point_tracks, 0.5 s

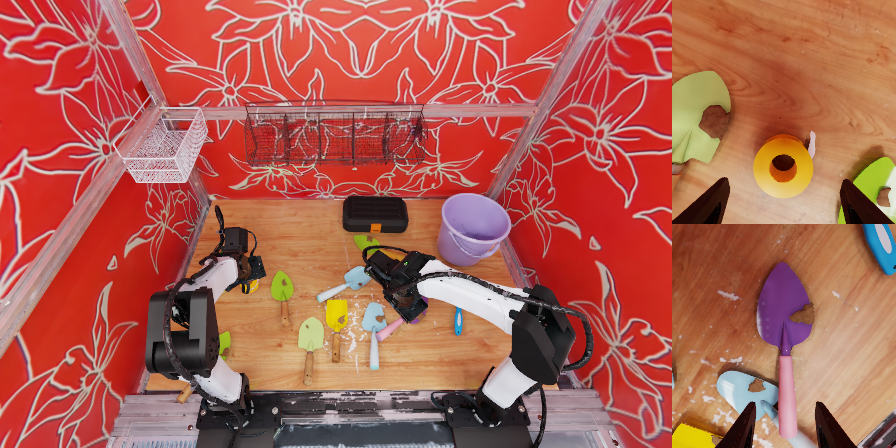R 188 231 828, 18 51 84, 58 63 -51, 44. L -283 158 942, -15 27 95, 93 -28 23, 78. Camera 894, 0 -64 -77
0: (404.9, 294.2, 0.727)
1: (396.7, 299.2, 0.844)
2: (412.9, 317.3, 0.811)
10: (239.6, 269.4, 0.828)
11: (260.8, 269.6, 0.953)
12: (229.5, 279.5, 0.930)

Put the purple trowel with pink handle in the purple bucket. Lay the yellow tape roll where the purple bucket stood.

0: (392.5, 305.6, 0.727)
1: (383.2, 311.5, 0.842)
2: (399.6, 329.7, 0.809)
10: (239.5, 269.4, 0.828)
11: (260.8, 269.5, 0.953)
12: (229.4, 279.5, 0.930)
